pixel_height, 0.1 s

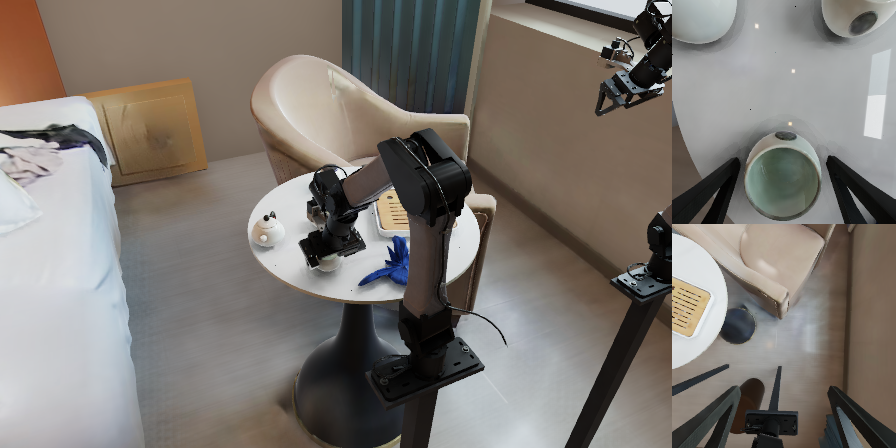R 654 459 1121, -19 89 42, 90 -1 43, 92. L -23 735 900, -20 91 36, 88 0 48, 92. Camera 761, 0 58 82, 100 1 0

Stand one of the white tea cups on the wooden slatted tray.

L327259023500500500500
